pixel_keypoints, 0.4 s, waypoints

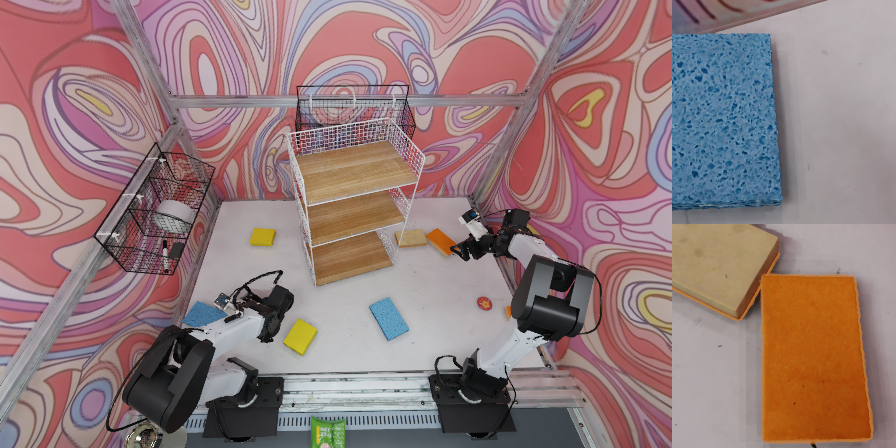R 433 62 946, -34 1 94, 84 -46 31, 91. L -309 269 841, -75 3 66, 42 -75 51, 91. Camera 884, 0 -64 -77

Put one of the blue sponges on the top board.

R657530501614541494635518502 L418650490404617486381668474
